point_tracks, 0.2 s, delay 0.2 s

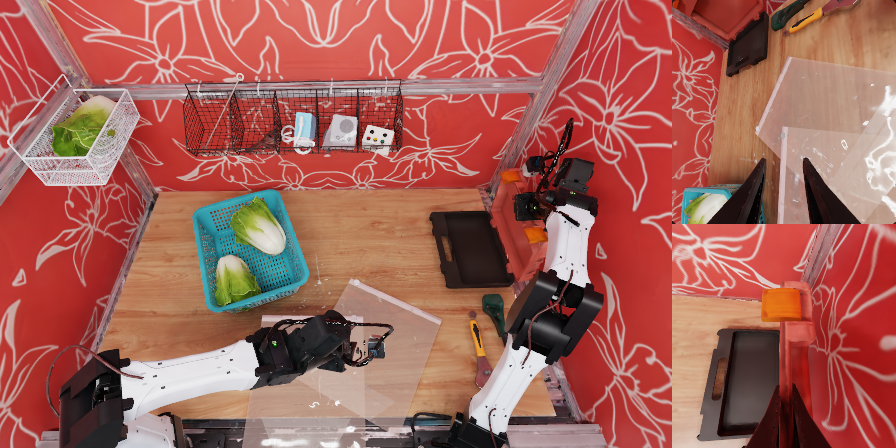R 478 -48 921, 7 -8 99, 99 -8 -7, 11. L 32 239 783, 54 3 84, 4 100 -7, 39. Camera 913, -1 -61 -79
0: (547.4, 206.7, 0.801)
1: (517.0, 205.6, 0.922)
2: (529.5, 204.6, 0.919)
10: (318.6, 348.3, 0.682)
11: (351.3, 348.1, 0.781)
12: (350.0, 320.4, 0.785)

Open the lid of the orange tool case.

0: (547.3, 206.5, 0.801)
1: (516.9, 204.7, 0.921)
2: (524.8, 204.4, 0.920)
10: (318.5, 348.3, 0.682)
11: (351.3, 348.2, 0.781)
12: (350.0, 320.3, 0.785)
